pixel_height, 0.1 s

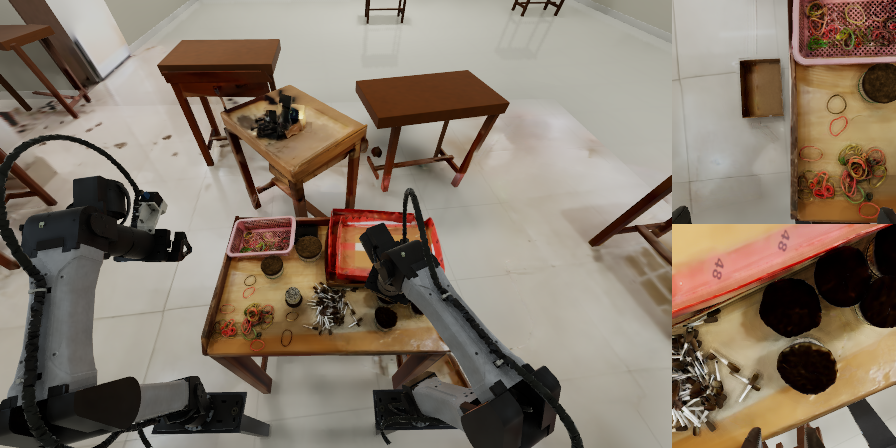R 127 633 316, 8 96 28, 90 5 -43, 22. L -392 512 357, 0 88 47, 100 -1 1, 93. Camera 816, 0 76 65, 100 0 0

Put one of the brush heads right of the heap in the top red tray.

R379297153498515500499
